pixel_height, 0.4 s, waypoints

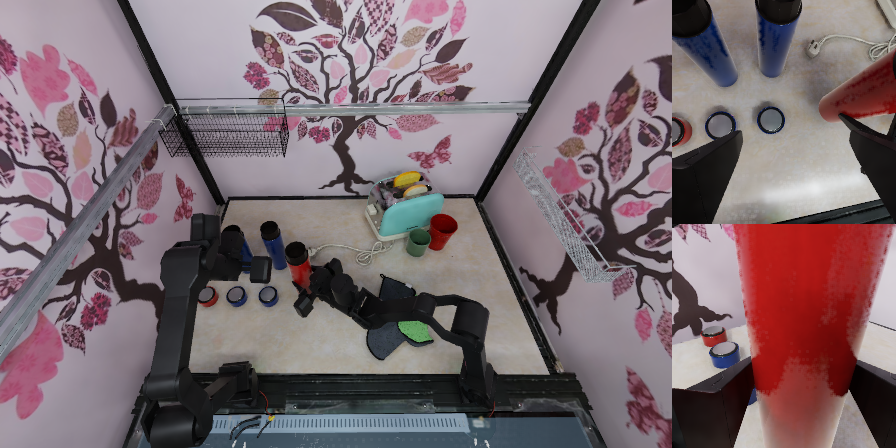R -113 735 398, -79 19 59, 60 0 80, 59. L -240 625 356, 18 88 44, 98 -14 -13, 81. Camera 881, -1 77 63, 100 1 0

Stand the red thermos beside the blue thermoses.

R302276146500500500485 L276258300521541504502
